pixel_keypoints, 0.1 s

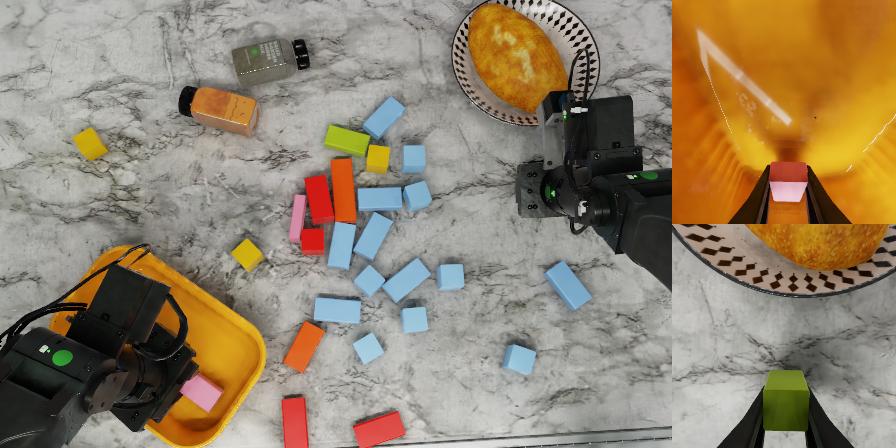R 267 -54 757, -3 -14 99, 100 -6 2, 29. L -187 189 692, 23 30 93, 56 -82 12, 29. Camera 749, 0 -25 -97

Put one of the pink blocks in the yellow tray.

R738451500692440500705439500 L296718518353724511343746514
